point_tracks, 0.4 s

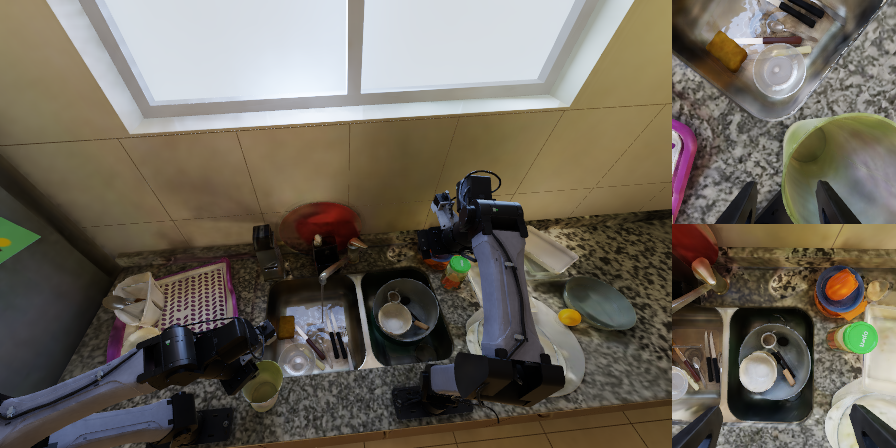R 263 59 675, -3 28 96, 99 -9 6, 92. L -208 347 635, 23 52 82, 69 51 -51, 43. Camera 839, -2 -69 -72
0: (460.8, 235.6, 0.560)
1: (416.9, 249.1, 0.672)
2: (459.2, 244.8, 0.679)
10: (220.5, 363.3, 0.536)
11: (256.7, 377.9, 0.618)
12: (243.2, 357.4, 0.651)

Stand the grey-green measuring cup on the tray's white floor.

10: (226.1, 366.1, 0.547)
11: (261.1, 378.6, 0.632)
12: (247.4, 358.6, 0.663)
